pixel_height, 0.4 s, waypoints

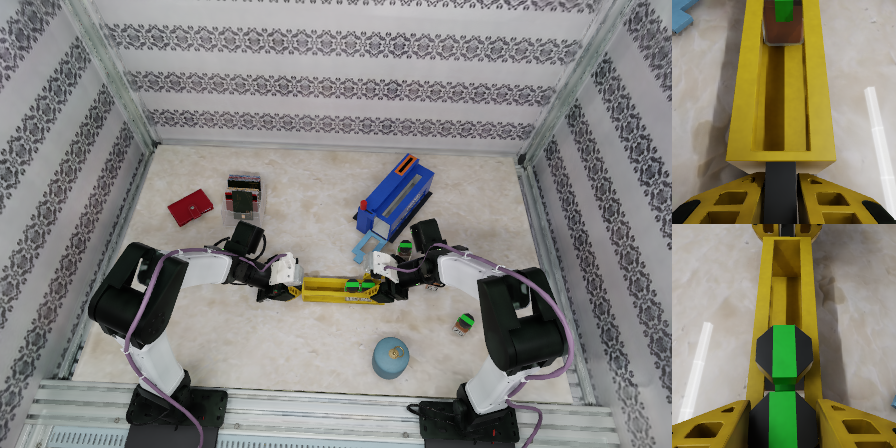R 83 888 390, -79 61 2, 1 -2 100, 30. L -87 924 398, 76 65 -2, -4 2 -100, 12. Camera 954, 1 85 53, 100 -1 0

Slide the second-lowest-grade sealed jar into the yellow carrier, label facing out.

R365285069502499503470 L297288030500500500488
